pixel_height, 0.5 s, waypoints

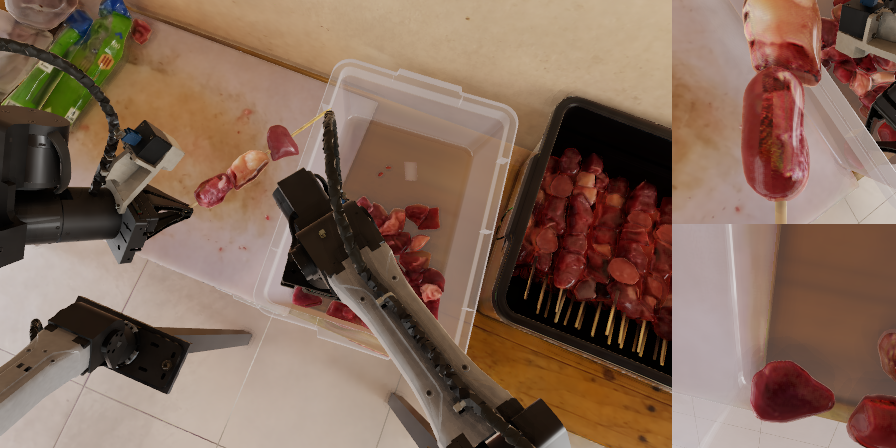R -33 663 75, -21 97 -10, 95 18 -24, 56. L -193 523 148, 63 74 23, 60 -27 -76, 3. Camera 742, 0 97 24, 100 0 0

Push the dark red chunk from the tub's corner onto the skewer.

R312287076495506500499 L182212219500500500497
